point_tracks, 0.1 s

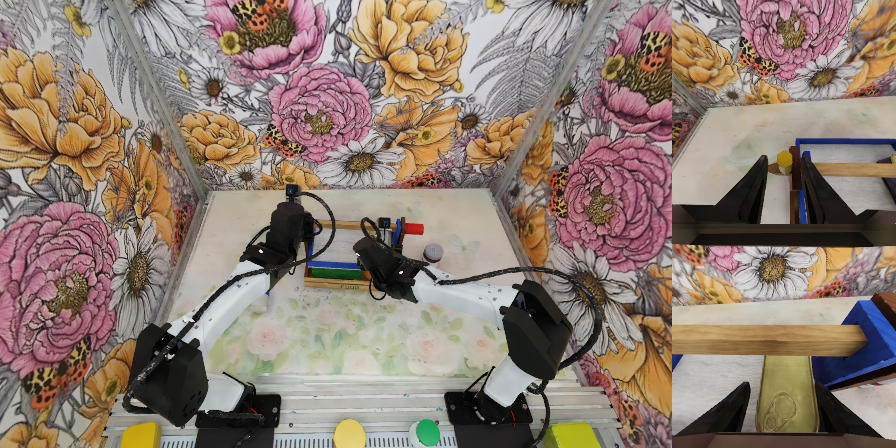R 118 64 881, 3 -34 94, 100 5 -2, 69. L -100 -25 828, 6 -46 89, 100 5 -4, 35. Camera 889, 0 -63 -78
0: (382.0, 266.4, 0.768)
1: (361.7, 245.6, 0.882)
2: (393.2, 247.4, 0.880)
10: (289.9, 236.8, 0.722)
11: (308.7, 215.0, 0.827)
12: (288.3, 214.0, 0.829)

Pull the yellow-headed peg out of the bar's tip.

0: (381.5, 269.1, 0.781)
1: (362.1, 249.1, 0.895)
2: (393.0, 250.5, 0.893)
10: (289.9, 236.8, 0.722)
11: (308.5, 215.0, 0.827)
12: (288.5, 214.0, 0.829)
